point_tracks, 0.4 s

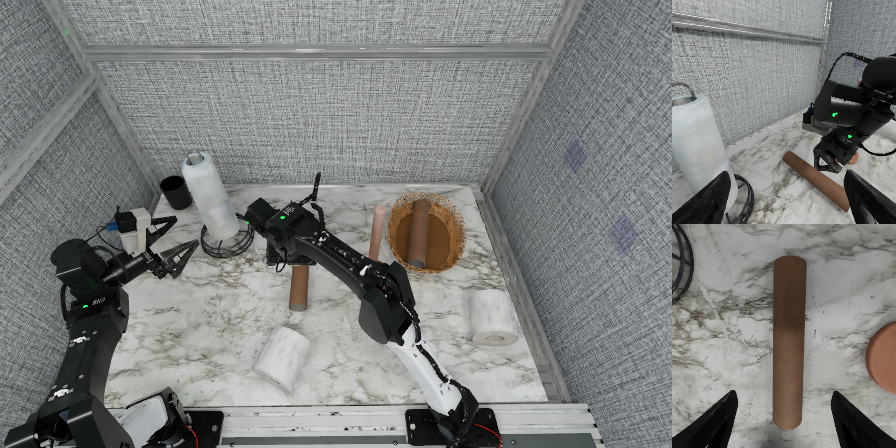R -108 86 891, 0 31 95, 100 -1 0, 75. L -324 18 721, 71 -55 44, 70 54 -46, 90. Camera 882, 0 -62 -78
0: (288.6, 245.8, 0.777)
1: (276.3, 257.2, 0.891)
2: (312.8, 257.0, 0.891)
10: (126.3, 266.7, 0.668)
11: (195.7, 247.4, 0.696)
12: (169.6, 218.5, 0.746)

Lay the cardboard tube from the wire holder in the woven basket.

0: (292.0, 253.9, 0.843)
1: (280.4, 269.6, 0.951)
2: (314.9, 269.1, 0.950)
10: (126.3, 266.7, 0.668)
11: (195.7, 247.5, 0.695)
12: (169.5, 218.4, 0.746)
